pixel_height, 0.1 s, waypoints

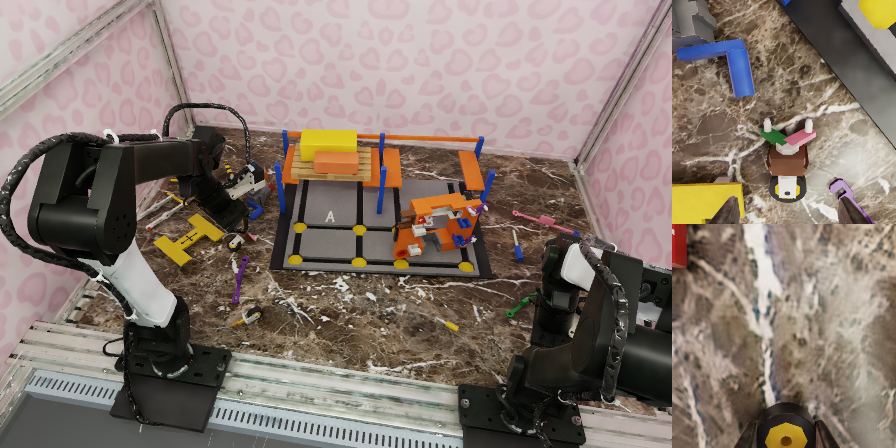R 403 730 350, 23 97 -11, -42 0 -91, 31. L -220 671 617, 20 95 23, 73 1 -69, 55. Camera 746, 0 74 67, 100 0 0

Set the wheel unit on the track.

R548349018500501500469 L239226059500498500499
